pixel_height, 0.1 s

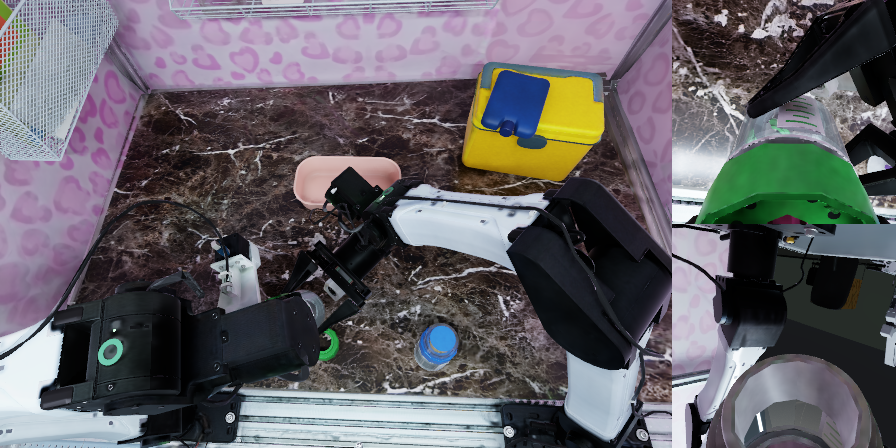R -92 550 148, -72 17 -67, 69 15 -71, 66. L -111 495 117, 19 90 40, 94 -28 17, 68. Camera 699, -7 88 46, 100 8 0

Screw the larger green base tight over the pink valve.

R304310150500500500459 L281323204505521509459
